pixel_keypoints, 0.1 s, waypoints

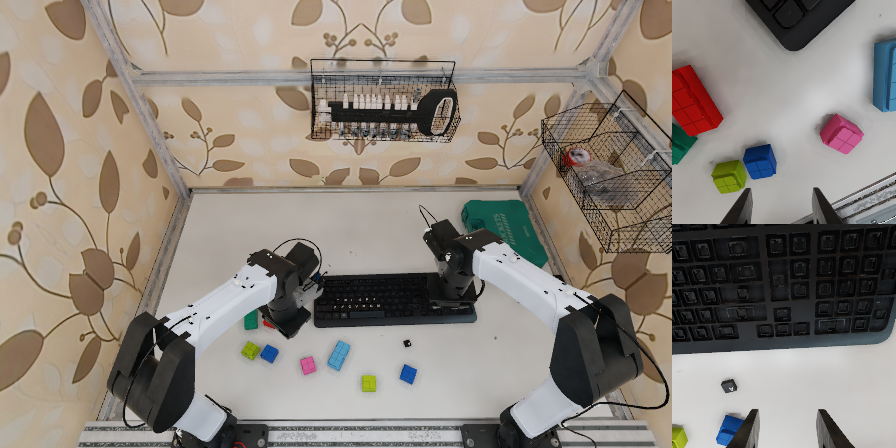R 253 189 866, 1 59 81, 100 2 -3, 35. L -109 238 834, 1 64 77, 77 49 -41, 36. Camera 905, -1 -63 -78

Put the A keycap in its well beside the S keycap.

R636598491607632490633632493 L457618506471669500454640509
